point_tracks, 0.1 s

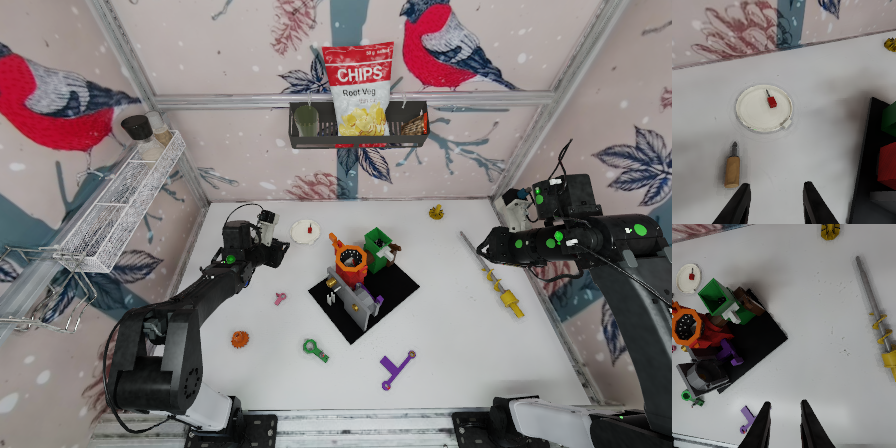R 323 56 597, -21 17 96, 97 15 18, 22. L -165 58 826, 40 -20 89, 90 23 -36, 36. Camera 798, -1 -65 -76
0: (537.4, 244.7, 0.481)
1: (478.1, 248.7, 0.593)
2: (495.4, 251.4, 0.601)
10: (253.3, 256.0, 0.719)
11: (288.4, 246.1, 0.816)
12: (272.6, 241.2, 0.836)

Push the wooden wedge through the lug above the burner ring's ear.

0: (537.3, 244.7, 0.481)
1: (478.0, 248.7, 0.593)
2: (495.4, 251.4, 0.601)
10: (248.1, 254.0, 0.727)
11: (280.2, 246.6, 0.834)
12: (262.0, 243.9, 0.850)
